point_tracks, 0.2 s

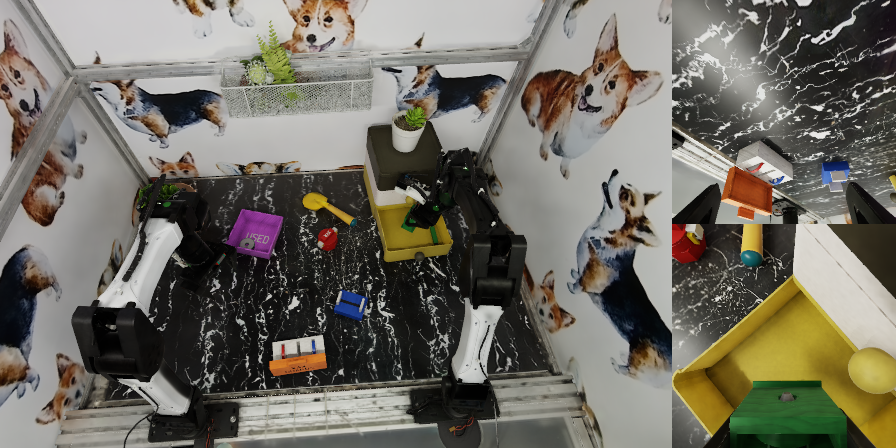R 222 -24 1025, -41 31 86, 53 -69 49, 58. L -274 137 864, 26 63 73, 44 -75 50, 86. Camera 954, -1 -56 -83
0: (441.8, 200.3, 0.921)
1: (408.2, 225.0, 1.005)
2: (419.6, 206.4, 1.044)
10: (194.6, 252.1, 0.776)
11: (234.6, 263.1, 0.890)
12: (208.2, 299.8, 0.837)

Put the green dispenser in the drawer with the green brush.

0: (439.5, 206.3, 0.945)
1: (408.1, 227.1, 1.036)
2: (417.8, 211.3, 1.066)
10: (194.5, 252.2, 0.776)
11: (234.7, 262.9, 0.890)
12: (208.1, 299.9, 0.837)
